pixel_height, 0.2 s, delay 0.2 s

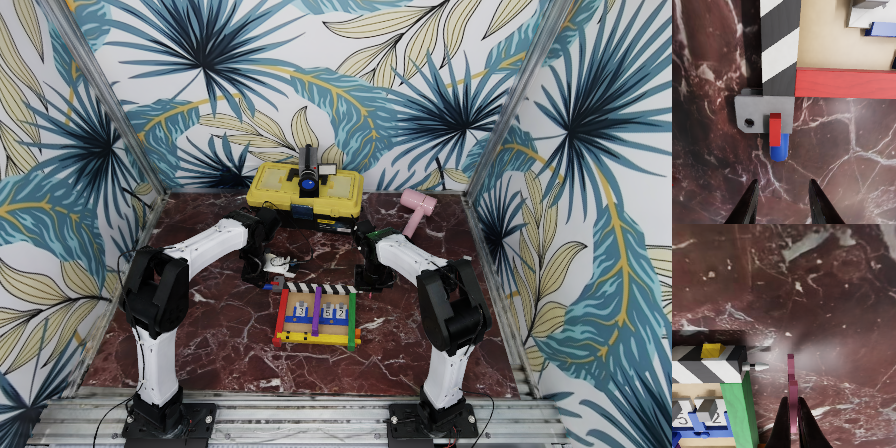R 112 844 425, 0 100 1, 100 0 -5, 4. L -201 836 452, 0 100 -3, -1 -3 -100, 35. Camera 898, 1 79 62, 100 -2 0

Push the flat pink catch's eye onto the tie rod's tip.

R370290054500500500496 L263282048504503500499
